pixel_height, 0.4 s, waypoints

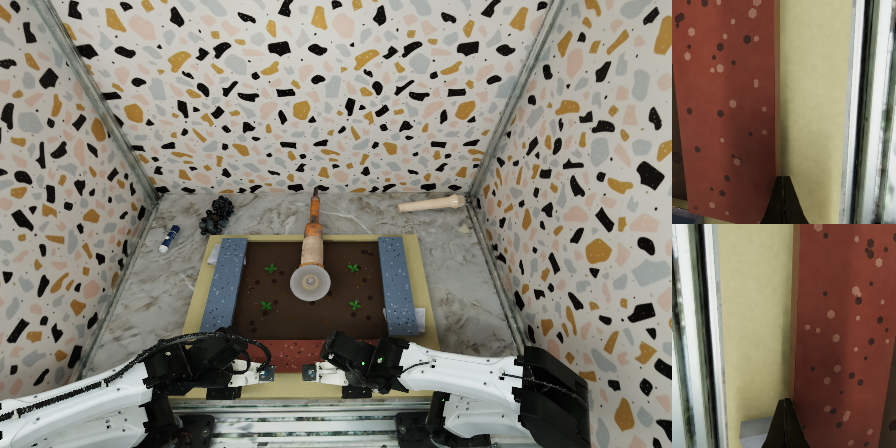R 23 834 234, -29 93 21, -2 -22 97, 0. L -206 832 233, 31 92 23, 1 24 -97, 0. Camera 897, 1 77 64, 100 -1 0

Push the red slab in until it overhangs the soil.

R343373118500505502540 L237377111499498500501
